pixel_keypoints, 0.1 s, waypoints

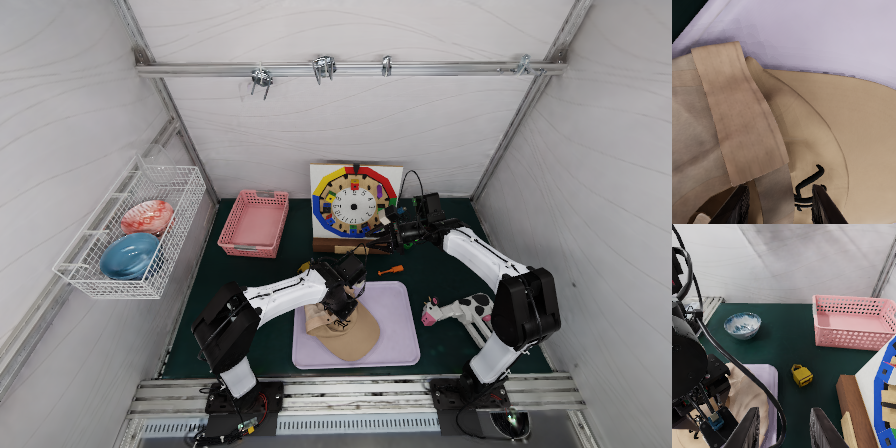R 97 45 784, -97 18 18, -3 -77 64, 35. L 19 261 837, 18 55 82, 74 47 -48, 37. Camera 881, 0 -64 -77

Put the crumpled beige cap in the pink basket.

R576512500535537497533510504 L498608505511634507500620502
